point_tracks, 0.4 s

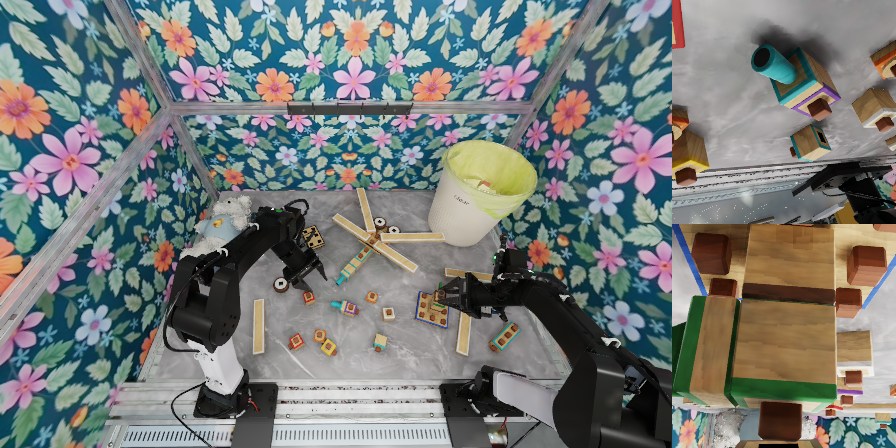R 300 203 708, -65 24 72, -29 79 -53, 30. L -54 168 717, 53 72 44, 78 -62 8, 50. Camera 799, 0 -62 -78
0: (489.2, 294.4, 0.622)
1: (443.3, 288.0, 0.721)
2: (442.1, 304.8, 0.695)
10: (291.5, 254.9, 0.664)
11: (326.8, 275.1, 0.720)
12: (307.5, 291.0, 0.714)

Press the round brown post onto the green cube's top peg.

0: (489.9, 295.7, 0.623)
1: (443.5, 293.6, 0.714)
2: (443.0, 300.3, 0.703)
10: (291.5, 254.9, 0.665)
11: (326.9, 275.0, 0.720)
12: (307.4, 291.1, 0.714)
